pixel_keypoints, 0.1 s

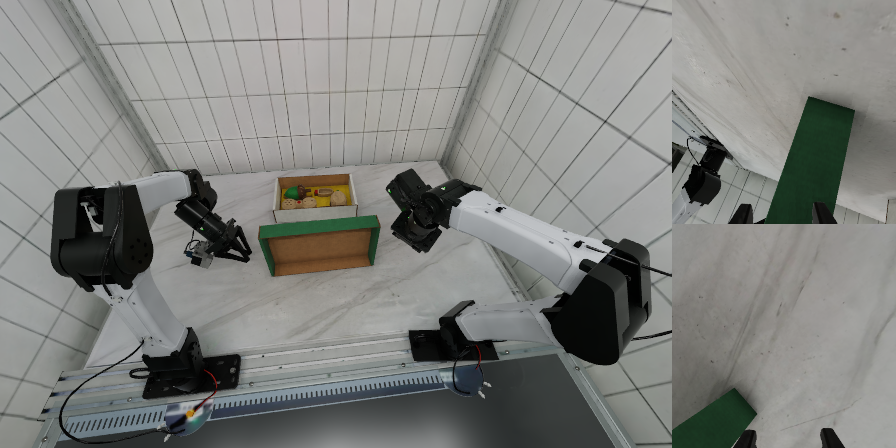R 193 38 687, 8 29 95, 78 57 -23, 32. L -240 82 690, 62 66 43, -10 -47 88, 29. Camera 675, 0 -66 -75

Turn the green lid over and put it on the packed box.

R586481517561506504577530491 L374502499412537505409555495
